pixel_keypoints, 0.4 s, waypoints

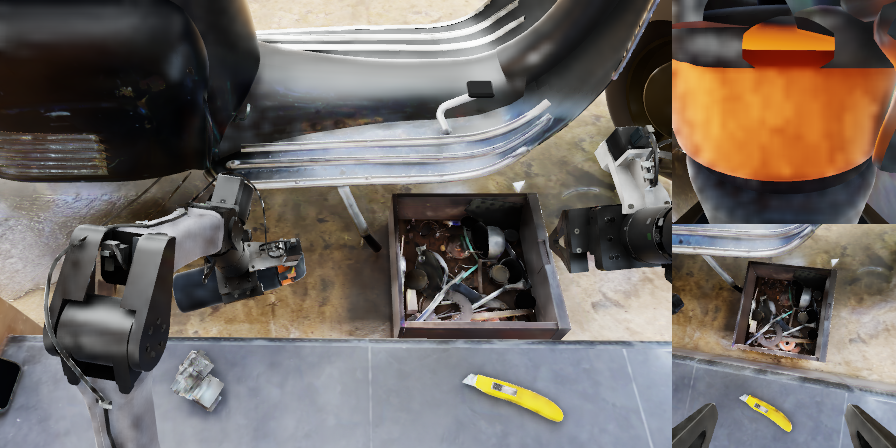R 307 17 614, -12 5 99, 99 -8 12, 92. L -165 95 939, 6 38 92, 24 89 -38, 73. Camera 807, -2 -53 -85

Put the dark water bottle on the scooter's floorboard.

R812510513689509498770491516 L387517453415565472410524452
